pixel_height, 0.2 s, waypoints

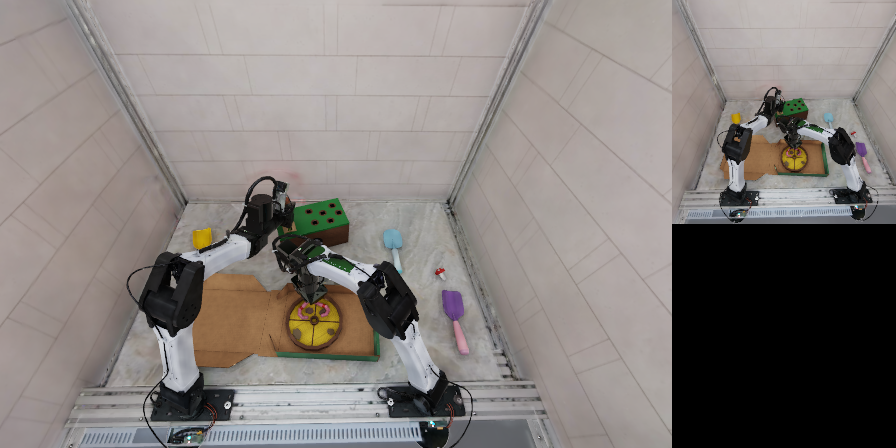R -75 841 399, -3 100 -1, -65 -1 76, 11. L -154 698 676, 33 30 89, -93 -5 36, 30. Camera 893, 1 77 64, 100 -1 0

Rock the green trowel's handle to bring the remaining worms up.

R310299049499500499495 L289204195500500500501
